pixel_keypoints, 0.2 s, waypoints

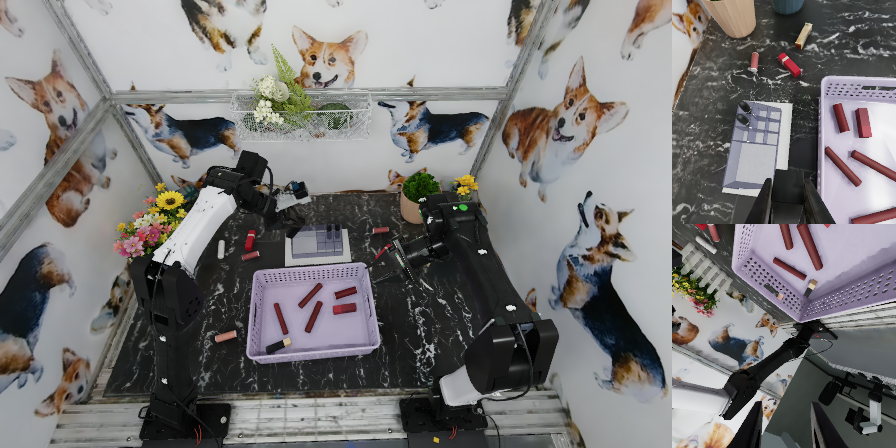R 86 109 704, -83 43 36, 44 90 -7, 34. L -102 -9 853, 68 33 65, 18 79 -59, 21. Camera 889, 0 -64 -77

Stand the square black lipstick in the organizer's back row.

R588541500532555501545592500 L429455528470479512470467504
